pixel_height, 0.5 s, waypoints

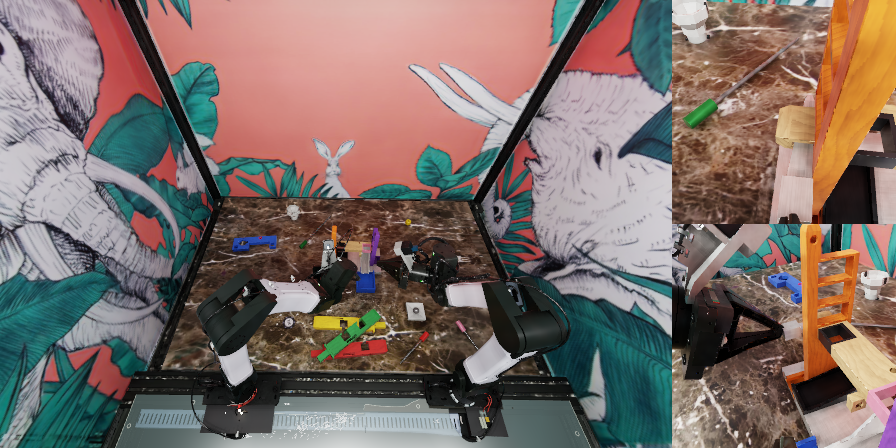R 150 733 447, -93 16 33, 34 8 94, 0. L -14 778 490, -5 47 88, 100 -1 7, 0. Camera 874, 1 77 64, 100 -1 0

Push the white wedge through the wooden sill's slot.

R381265141 L329261092498502500500
